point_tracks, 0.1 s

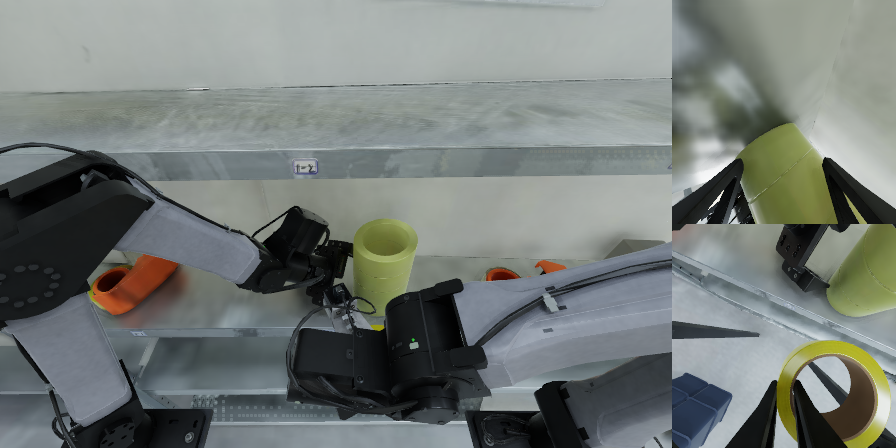R 26 215 435, -17 38 91, 91 -30 29, 18. L 35 115 618, 70 26 66, 22 -96 15, 86. Camera 557, -1 -72 -69
0: (377.4, 375.8, 0.326)
1: (341.9, 373.6, 0.430)
2: (364.7, 362.3, 0.441)
10: (309.0, 268.8, 0.539)
11: (357.5, 253.6, 0.626)
12: (346.9, 303.0, 0.611)

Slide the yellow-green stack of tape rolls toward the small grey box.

0: (377.6, 375.8, 0.326)
1: (347.5, 370.9, 0.432)
2: (359.4, 365.0, 0.438)
10: (309.1, 268.4, 0.538)
11: (358.0, 252.9, 0.625)
12: (347.4, 302.4, 0.609)
